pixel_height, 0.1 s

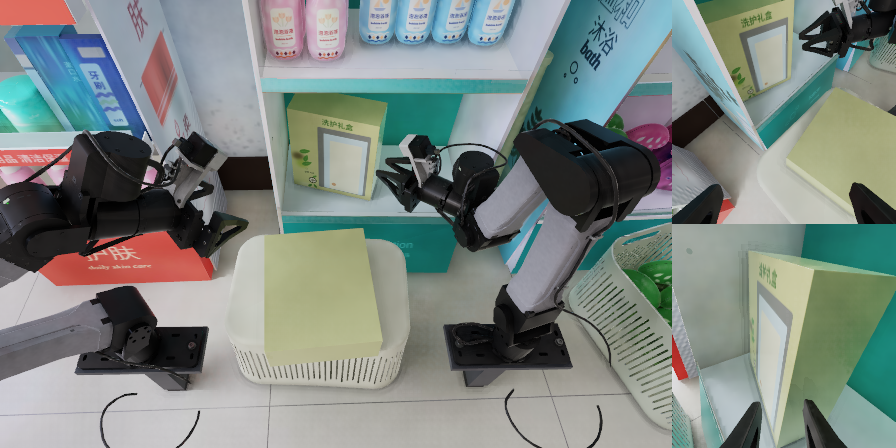R 111 591 570, -78 11 62, 61 -12 78, 32. L -167 489 388, 61 57 55, 66 0 -75, 92. Camera 724, 1 81 59, 100 -2 0

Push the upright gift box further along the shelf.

R382187103502500479468 L223206236
